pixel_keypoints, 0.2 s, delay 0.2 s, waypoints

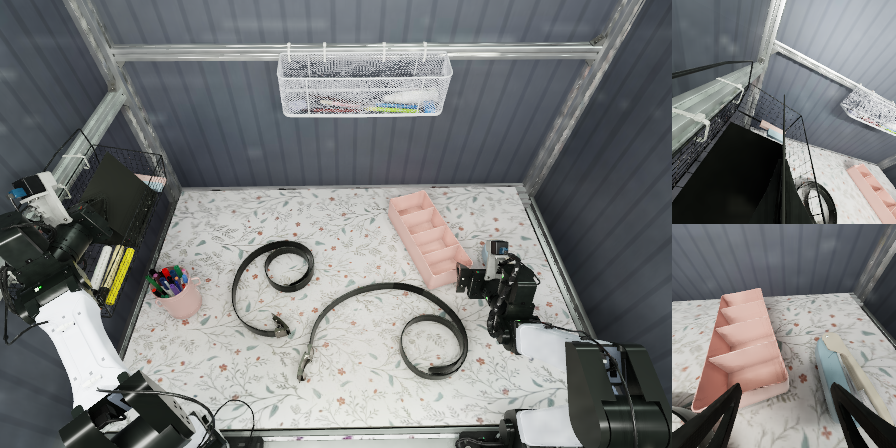R 355 106 934, -4 -45 89, 100 0 4, 94. L -447 -45 711, 4 -69 72, 91 -27 -31, 2. Camera 898, -1 -62 -78

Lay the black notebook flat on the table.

R661608500 L212513453253440458247444456
